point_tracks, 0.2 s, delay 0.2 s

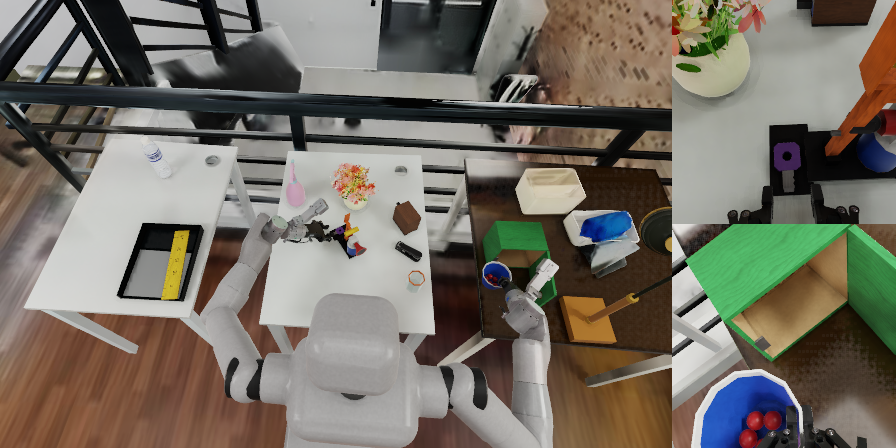R 565 189 1234, 27 -22 94, 78 62 -8, 4. L -32 27 1421, 68 2 74, 48 75 -46, 31. Camera 1279, 0 -52 -85
0: (514.8, 296.3, 1.121)
1: (505.3, 279.3, 1.235)
2: (511.3, 284.0, 1.233)
10: (304.2, 230.8, 1.333)
11: (330.9, 236.3, 1.410)
12: (324.5, 226.0, 1.433)

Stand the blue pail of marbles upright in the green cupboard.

0: (528.8, 295.1, 1.162)
1: (524.5, 281.0, 1.272)
2: (528.8, 285.5, 1.269)
10: (304.2, 230.8, 1.333)
11: (330.8, 236.2, 1.410)
12: (324.6, 226.2, 1.433)
